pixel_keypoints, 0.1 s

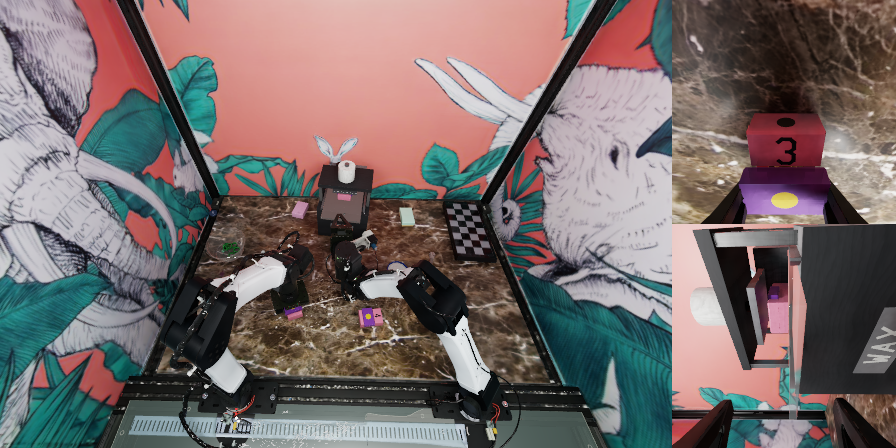R 11 1 918, -8 -77 63, -2 64 77, 70. L -135 258 864, -1 65 76, 94 -25 23, 54. Camera 863, 1 -64 -77

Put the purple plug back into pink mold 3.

R508537520505478516504507522 L452599508462622502452627513
